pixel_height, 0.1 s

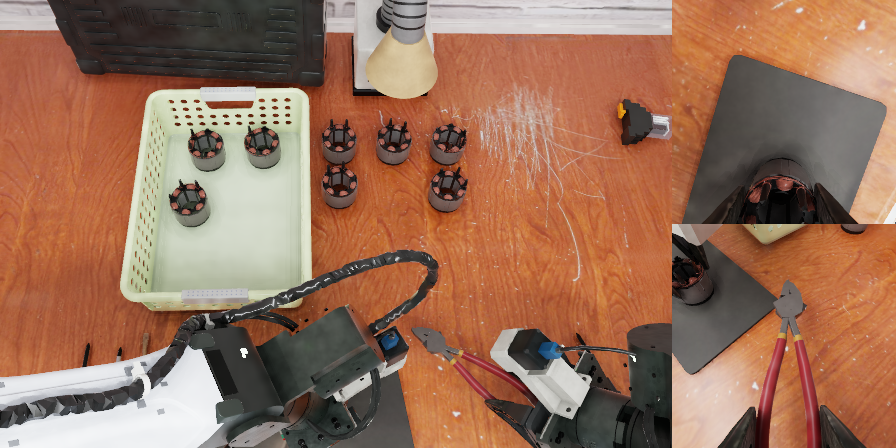R 191 667 163, -62 66 43, 57 0 82, 41. L 3 693 153, 30 94 16, 48 -1 -87, 48. Camera 732, 1 88 48, 100 -2 0

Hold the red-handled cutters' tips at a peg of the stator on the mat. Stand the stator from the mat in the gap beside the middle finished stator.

R511367075506534502494 L352377081508501488494
